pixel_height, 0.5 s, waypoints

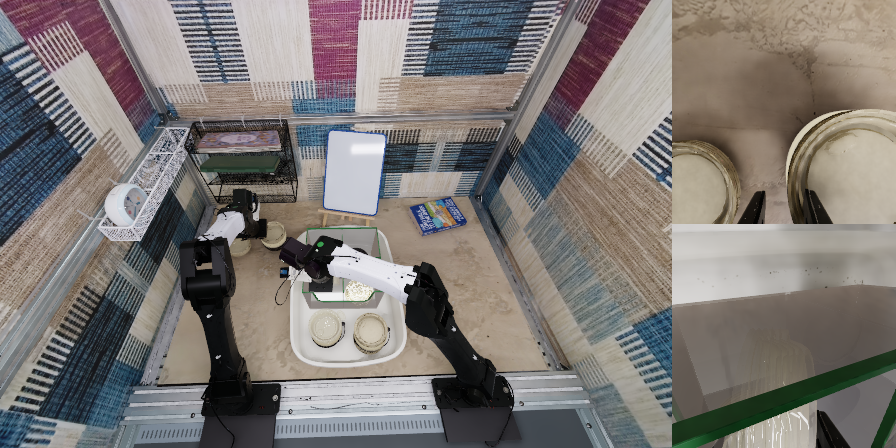R -54 771 437, 1 92 39, 2 -39 92, 36. L -302 819 648, 0 89 45, 100 -1 2, 25. Camera 891, -2 77 64, 100 2 0

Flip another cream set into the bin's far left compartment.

R323279092492499498487 L259231070504499500501
